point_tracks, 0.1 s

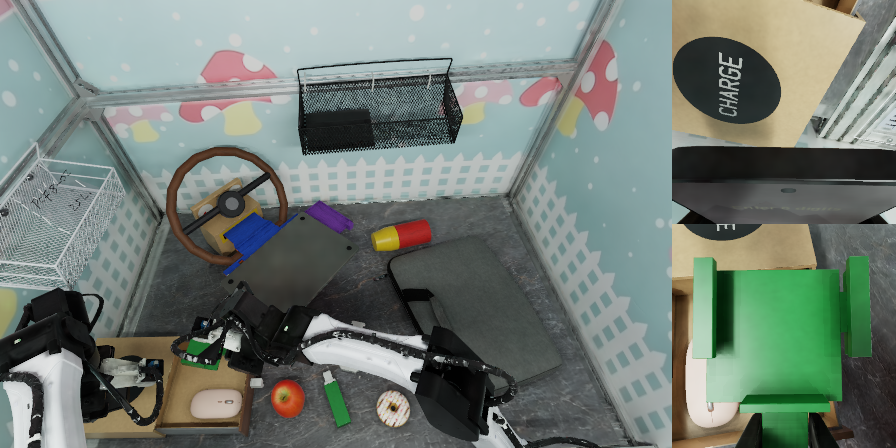R -214 262 738, -64 40 66, 12 -79 60, 22. L -434 305 637, -32 65 69, 27 76 -60, 71. Camera 861, -3 -64 -77
0: (261.7, 340.1, 0.659)
1: (229.3, 361.3, 0.725)
2: (235.3, 341.0, 0.750)
10: (80.3, 369.9, 0.554)
11: (88.3, 423.0, 0.610)
12: (95.6, 369.4, 0.664)

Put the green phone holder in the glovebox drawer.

0: (250.1, 337.5, 0.682)
1: (223.1, 360.8, 0.749)
2: (224.9, 351.3, 0.761)
10: (81.8, 370.6, 0.561)
11: (90.8, 411.9, 0.627)
12: (95.7, 382.3, 0.658)
